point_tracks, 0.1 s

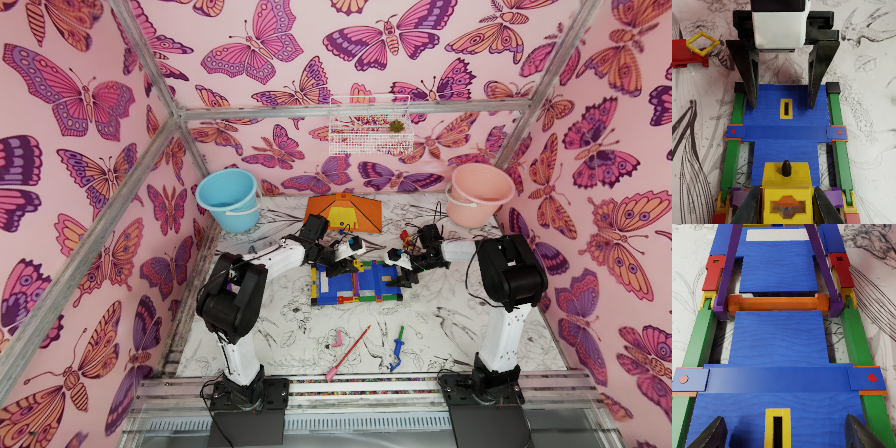R 175 170 933, -80 39 45, -4 -78 62, 66. L 58 131 868, 81 33 48, 5 78 -62, 28. Camera 872, -2 -63 -78
0: (421.5, 262.8, 0.879)
1: (390.0, 286.5, 0.906)
2: (386.0, 263.4, 0.960)
10: (322.7, 255.1, 0.810)
11: (355.4, 272.6, 0.853)
12: (354.0, 259.2, 0.883)

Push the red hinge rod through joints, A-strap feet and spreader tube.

0: (419.6, 265.2, 0.886)
1: (388.6, 289.1, 0.912)
2: (384.6, 266.2, 0.966)
10: (322.7, 254.6, 0.806)
11: (355.0, 269.7, 0.856)
12: (353.9, 260.5, 0.876)
